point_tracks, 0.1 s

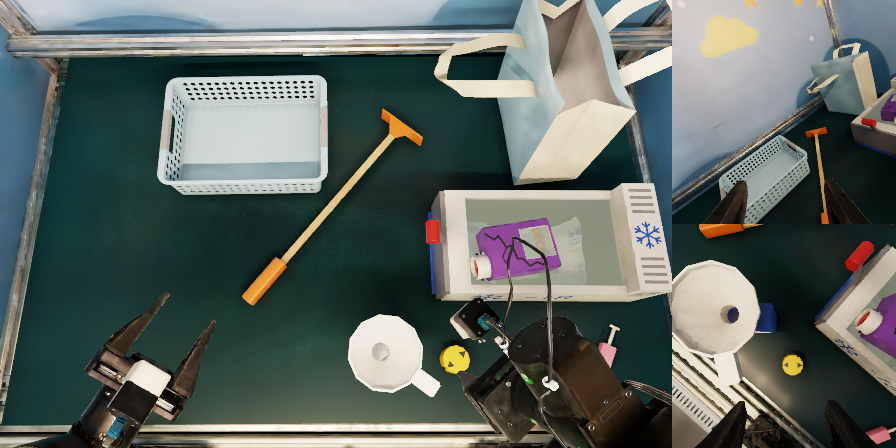R 183 170 592, -28 -5 96, 75 -63 18, 56. L -167 103 528, 53 -82 22, 80 57 20, 54. Camera 853, -1 -29 -96
0: (554.6, 401.9, 0.477)
1: (463.1, 383.7, 0.585)
2: (506.5, 341.2, 0.599)
10: (114.7, 416.9, 0.502)
11: (212.5, 335.4, 0.535)
12: (154.1, 299.4, 0.520)

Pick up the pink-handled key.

0: (575.4, 390.9, 0.482)
1: (487.4, 372.9, 0.595)
2: (535.7, 336.2, 0.604)
10: (114.7, 417.1, 0.502)
11: (212.5, 335.6, 0.535)
12: (153.9, 299.6, 0.521)
